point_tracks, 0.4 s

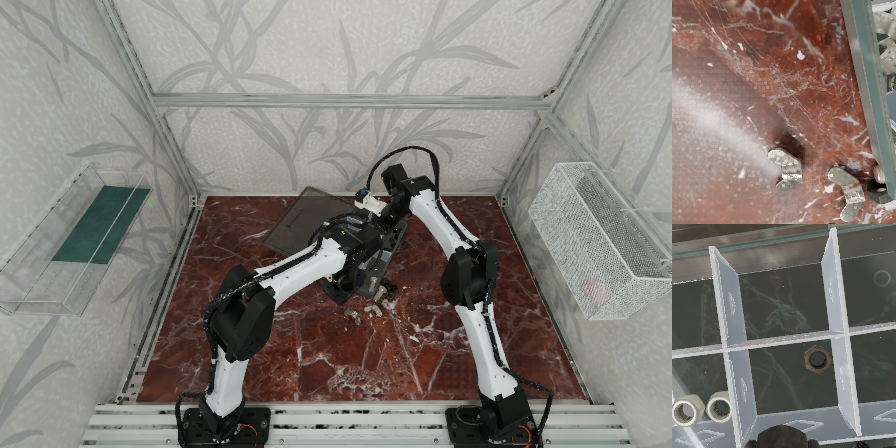R 119 16 1001, -36 42 83, 56 -61 55, 20. L 21 191 858, 2 59 81, 70 -58 41, 38. Camera 886, 0 -63 -77
0: (394.6, 211.5, 0.901)
1: (371.4, 233.2, 0.990)
2: (377.9, 225.1, 1.012)
10: (344.0, 275.2, 0.761)
11: (351.6, 289.0, 0.870)
12: (336.4, 303.8, 0.846)

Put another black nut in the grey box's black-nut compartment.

0: (392.8, 211.7, 0.910)
1: (369.6, 231.9, 1.000)
2: (372.9, 225.9, 1.015)
10: (356.1, 281.8, 0.777)
11: (360.6, 296.3, 0.884)
12: (347.5, 312.3, 0.855)
